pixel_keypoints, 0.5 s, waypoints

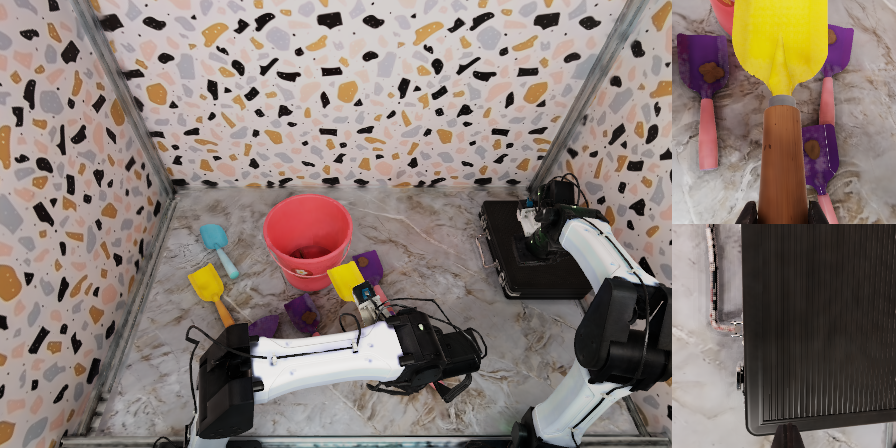R 458 78 908, 16 35 92, 98 -12 -13, 0. L 78 202 724, -16 -2 99, 88 -45 13, 22. Camera 876, 0 -65 -76

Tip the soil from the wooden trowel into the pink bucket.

R708525500686550500695548500 L565716591543673572535680573
